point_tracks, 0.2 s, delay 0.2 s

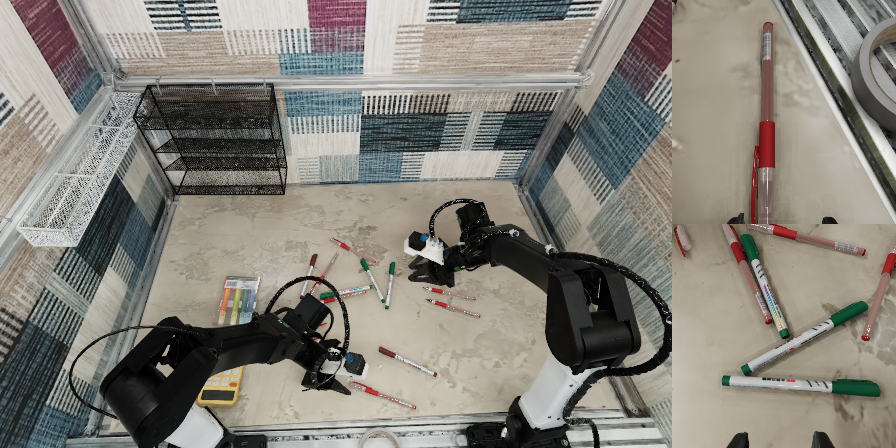R 190 116 898, -72 35 60, 15 -76 63, 31. L 25 341 801, 69 64 35, -36 72 -60, 36. Camera 880, -1 -63 -78
0: (460.3, 257.2, 0.826)
1: (414.3, 280.6, 0.882)
2: (414.8, 263.0, 0.914)
10: (307.7, 353.2, 0.759)
11: (343.0, 394.5, 0.784)
12: (351.7, 369.6, 0.817)

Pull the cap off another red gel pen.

10: (315.4, 355.8, 0.775)
11: (350.5, 395.1, 0.802)
12: (358.3, 370.2, 0.835)
